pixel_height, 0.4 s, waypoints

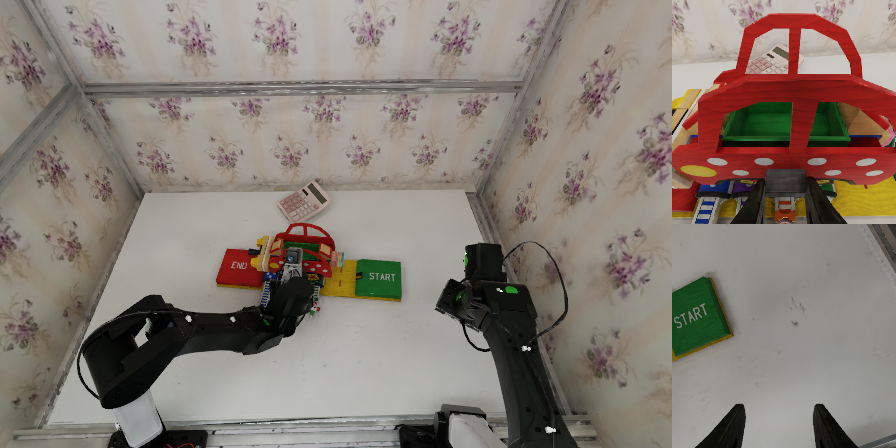R 268 716 368, 5 91 42, 88 16 -45, 50. L -91 773 490, 9 38 92, 100 1 -10, 28. Camera 878, 1 76 65, 100 -1 0

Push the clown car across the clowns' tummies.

R455307162500500500501 L293274103500500500472
